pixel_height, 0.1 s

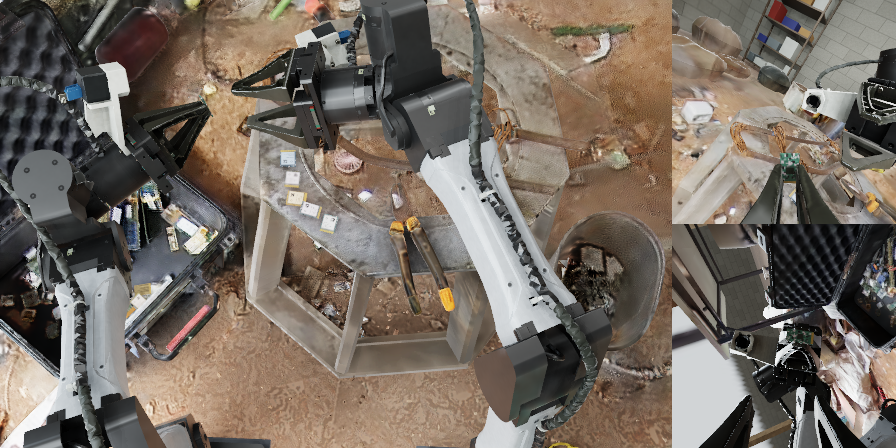R -93 613 403, -97 25 6, 23 94 -27, 46. L -159 652 418, 76 -7 65, 53 -50 -68, 12. Camera 1096, 0 92 39, 100 0 0

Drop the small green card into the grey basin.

R245104486501497502499 L202111479522508510497
